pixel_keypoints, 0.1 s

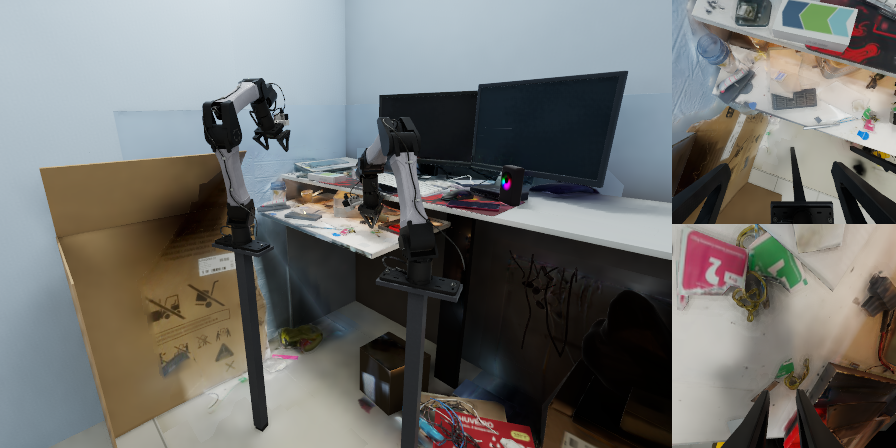R 137 -2 1322, 10 86 50, 45 -48 75, 26. L -233 -300 1371, 23 70 68, 87 16 -47, 92. Camera 450, -2 -95 -31

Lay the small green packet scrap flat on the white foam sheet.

R535462513535507513538502507 L430345500453387498429385502
